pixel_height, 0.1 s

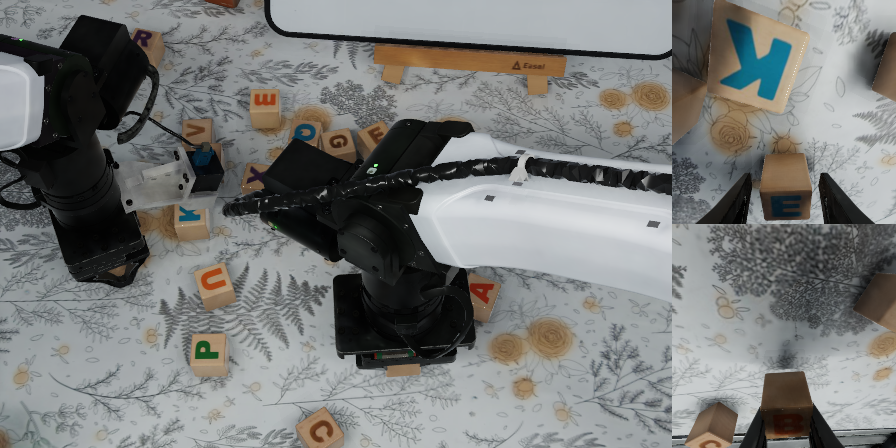R 44 674 256, 5 100 -4, 100 -4 5, 29. L -217 702 367, -1 100 -2, 40 -1 -92, 51. Camera 724, -1 87 49, 100 2 0

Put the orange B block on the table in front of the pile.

R388363038504514505489 L114255022500500500499
